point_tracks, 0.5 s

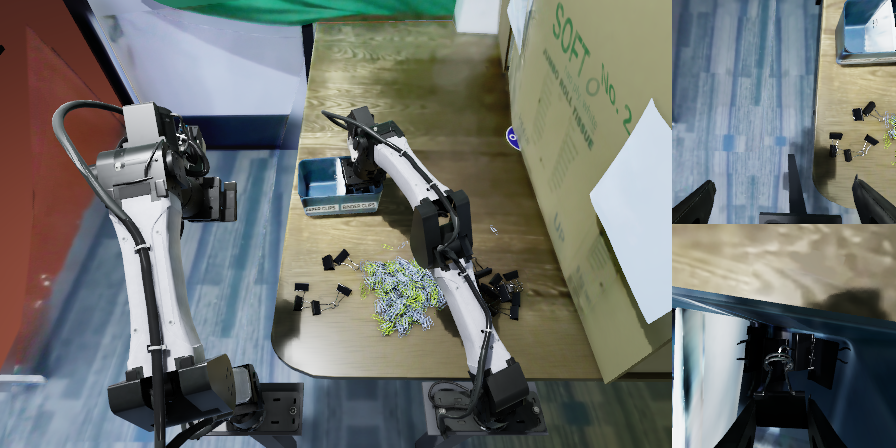R 53 -106 1055, -15 28 95, 97 -15 20, 33. L -226 -28 689, -1 11 99, 100 -3 1, 92. Camera 866, -2 -57 -82
0: (366.9, 164.1, 0.941)
1: (346.7, 184.7, 1.050)
2: (366.1, 182.1, 1.061)
10: (176.3, 194.9, 0.569)
11: (236.2, 206.8, 0.689)
12: (170.3, 208.6, 0.688)

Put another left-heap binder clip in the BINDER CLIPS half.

0: (367.1, 165.0, 0.942)
1: (344.6, 186.4, 1.049)
2: (368.5, 183.2, 1.062)
10: (176.3, 195.0, 0.569)
11: (236.2, 206.8, 0.689)
12: (170.3, 208.6, 0.688)
